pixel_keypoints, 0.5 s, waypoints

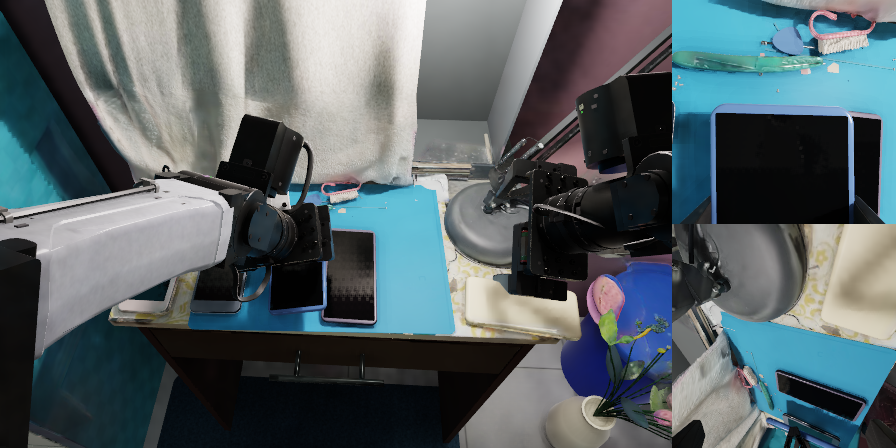R 194 14 540, -26 14 95, -11 98 -18, 94. L -52 27 622, 21 15 97, 97 -15 -18, 74. Camera 581, -1 -59 -81

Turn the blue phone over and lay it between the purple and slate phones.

R724505569685516568693653499 L434509533480535541419531519
